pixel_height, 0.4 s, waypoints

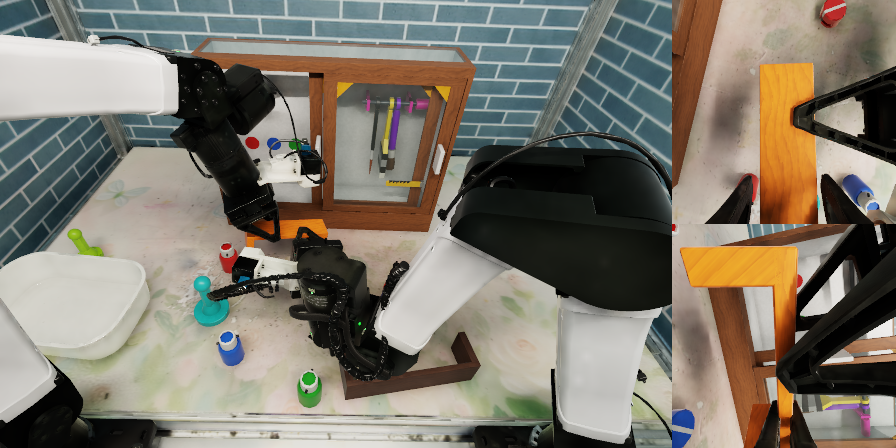R -40 392 398, -27 8 96, 13 -98 12, 8. L -92 374 401, 35 94 5, 28 -5 -96, 51. Camera 522, 2 68 74, 100 -3 0

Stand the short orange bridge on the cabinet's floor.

R304235131500500500492 L233195228500500500501
